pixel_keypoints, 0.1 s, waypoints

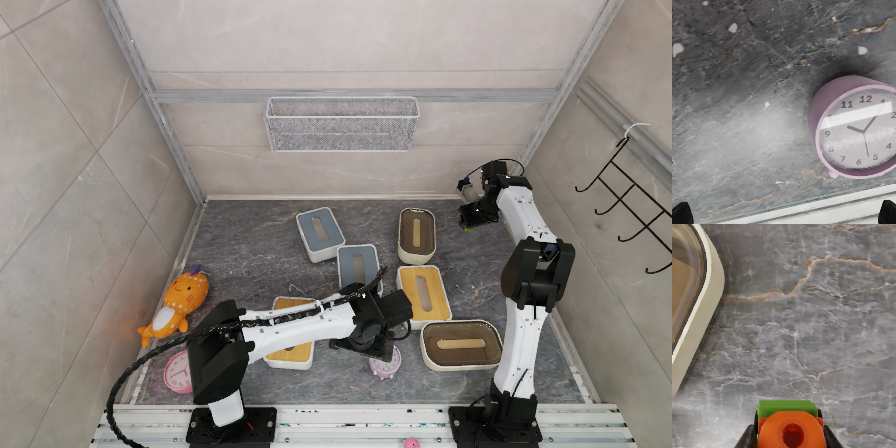R 409 -3 995, -8 36 93, 96 -22 16, 32. L 61 293 758, 5 56 83, 97 17 -17, 94. Camera 881, 0 -65 -76

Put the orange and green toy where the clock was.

R652479550627504544639500543 L548674498567694510517688491
